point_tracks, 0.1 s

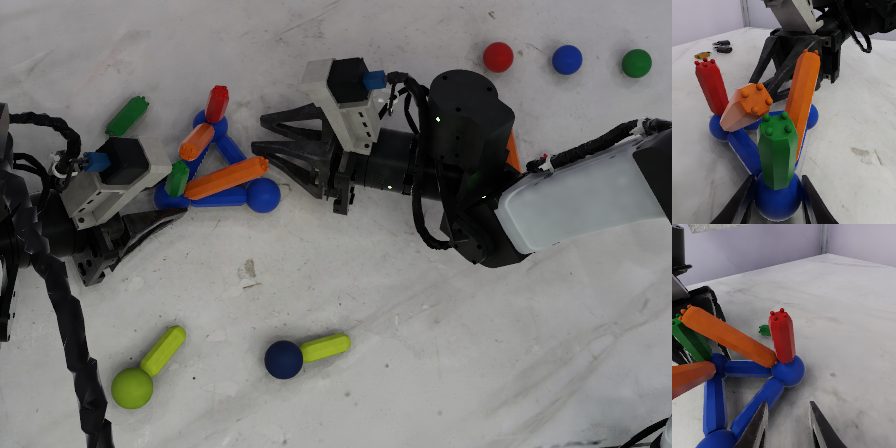R -63 -82 789, -97 -20 9, 22 -83 52, 29. L -152 -24 751, 77 -23 60, 44 87 -22, 33. Camera 728, 27 -36 -89
0: (394.1, 161.3, 0.778)
1: (261.4, 157.1, 0.776)
2: (275.2, 116.3, 0.802)
10: (33.7, 229.4, 0.679)
11: (177.4, 223.4, 0.746)
12: (153.9, 172.0, 0.757)

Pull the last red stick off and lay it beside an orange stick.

0: (392.8, 146.3, 0.759)
1: (256.6, 135.8, 0.749)
2: (271.0, 91.6, 0.771)
10: (31.9, 228.7, 0.679)
11: (166.6, 203.6, 0.750)
12: (157.2, 184.5, 0.755)
